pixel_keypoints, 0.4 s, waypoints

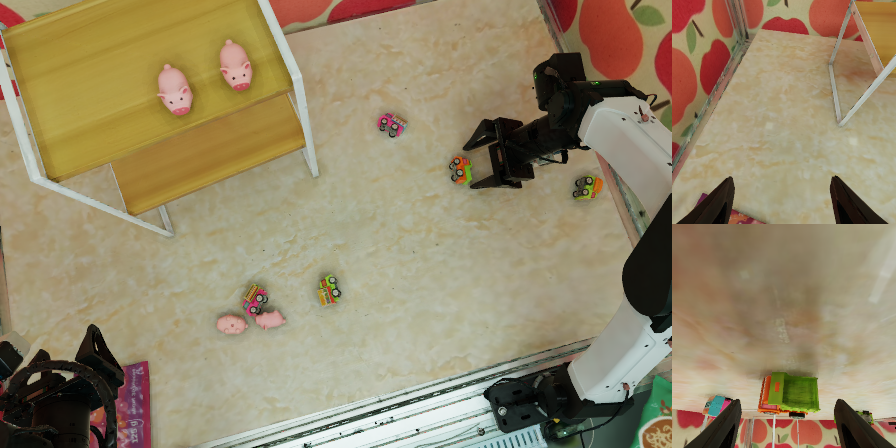R 247 -104 766, -51 22 83, 12 98 -18, 70. L -352 163 566, -36 -62 69, 90 -43 8, 70. Camera 769, 0 -19 -98

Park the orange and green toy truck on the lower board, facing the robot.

R686383524624382521633457521 L227815500269660500200708500
